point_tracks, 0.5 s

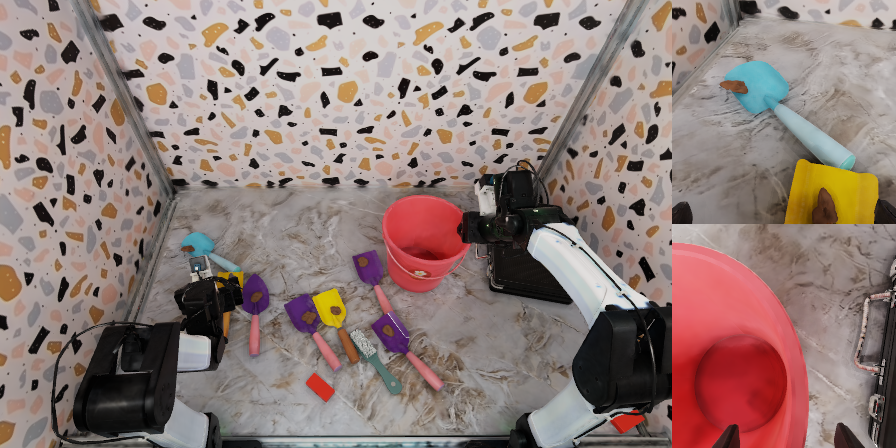R 314 14 883, -12 7 99, 99 6 11, 50. L -303 142 922, -26 -41 87, 96 -21 19, 93. Camera 876, 0 -65 -76
0: (499.7, 227.0, 0.764)
1: (457.1, 229.2, 0.879)
2: (485.9, 230.8, 0.887)
10: (209.2, 313.3, 0.817)
11: (234.2, 277.1, 0.932)
12: (186.6, 288.4, 0.911)

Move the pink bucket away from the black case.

0: (494.1, 226.6, 0.795)
1: (453.4, 225.2, 0.909)
2: (481.0, 226.3, 0.918)
10: (209.5, 313.9, 0.816)
11: (234.5, 278.2, 0.932)
12: (186.9, 289.5, 0.911)
